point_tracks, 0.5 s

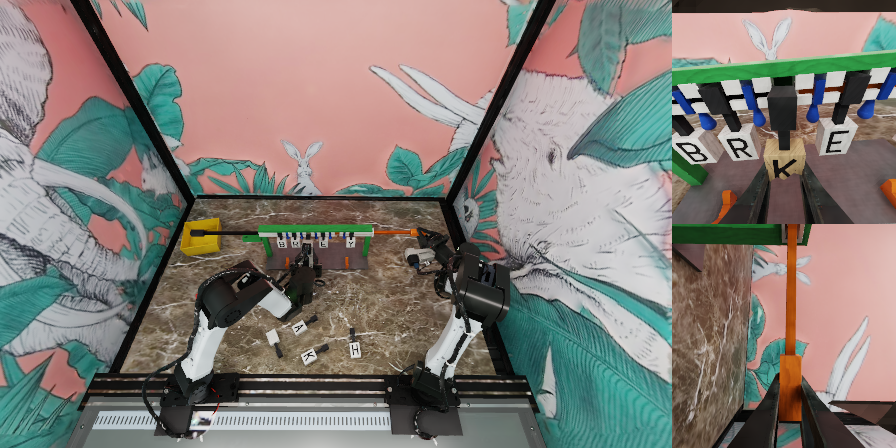R 284 27 931, -54 -65 53, 1 -64 -77, 18. L -97 95 956, 1 -70 72, 100 6 4, 29. Camera 897, 1 -63 -78
0: (445.8, 257.1, 0.867)
1: (417.9, 235.2, 0.946)
2: (420.7, 228.4, 0.916)
10: (305.2, 279.8, 0.870)
11: (315.4, 251.3, 0.957)
12: (301.3, 250.6, 0.955)

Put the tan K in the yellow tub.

0: (445.8, 257.0, 0.868)
1: (418.0, 235.0, 0.944)
2: (420.5, 228.7, 0.918)
10: (292.1, 283.4, 0.797)
11: (305.7, 253.6, 0.886)
12: (291.8, 252.2, 0.886)
